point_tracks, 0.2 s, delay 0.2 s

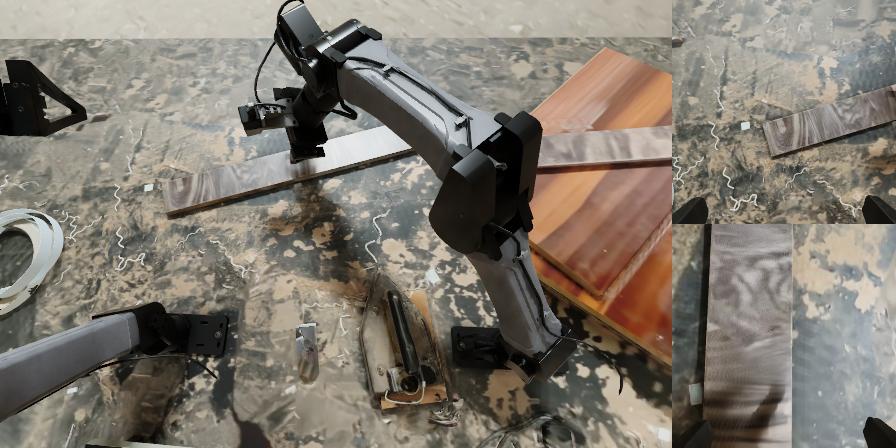R -98 -174 561, -50 23 83, -28 -96 9, 92. L -354 -132 322, 5 -21 98, 100 1 -5, 92. Camera 566, -3 -29 -96
0: (313.7, 104.3, 0.461)
1: (295.4, 164.4, 0.556)
2: (281.0, 113.9, 0.566)
10: (-144.6, 80.4, 0.205)
11: (80.8, 111.0, 0.319)
12: (-9.3, 112.3, 0.325)

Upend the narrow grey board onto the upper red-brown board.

0: (319.8, 117.2, 0.489)
1: (297.5, 178.5, 0.564)
2: (286.4, 133.3, 0.595)
